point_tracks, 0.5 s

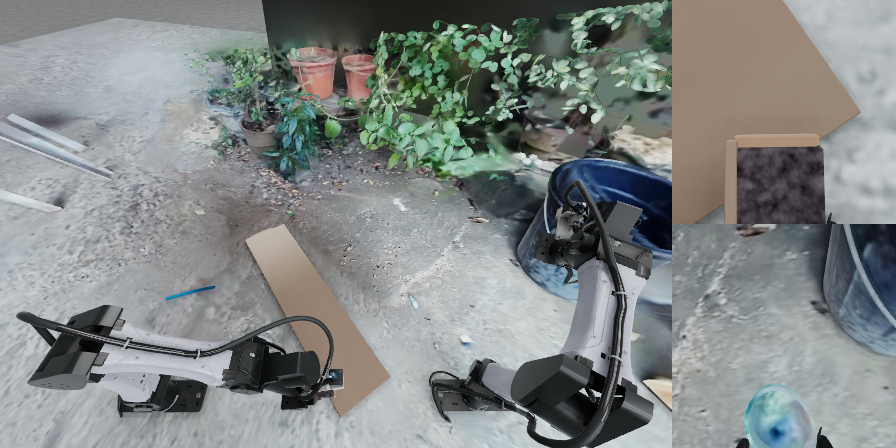R 525 65 662, 27 4 96, 93 25 -27, 27. L -49 400 640, 48 58 66, 1 75 -67, 38. Camera 823, 2 -67 -74
0: (572.4, 252.8, 0.547)
1: (533.3, 247.1, 0.668)
2: (554.6, 252.2, 0.656)
10: (286.1, 378.3, 0.561)
11: (315.5, 402.1, 0.620)
12: (316.5, 374.2, 0.659)

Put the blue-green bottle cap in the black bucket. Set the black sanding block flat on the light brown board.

0: (606.4, 232.1, 0.504)
1: (567.5, 228.1, 0.622)
2: (585.9, 233.5, 0.609)
10: (298.2, 365.3, 0.570)
11: (326.5, 387.5, 0.632)
12: (326.8, 365.6, 0.664)
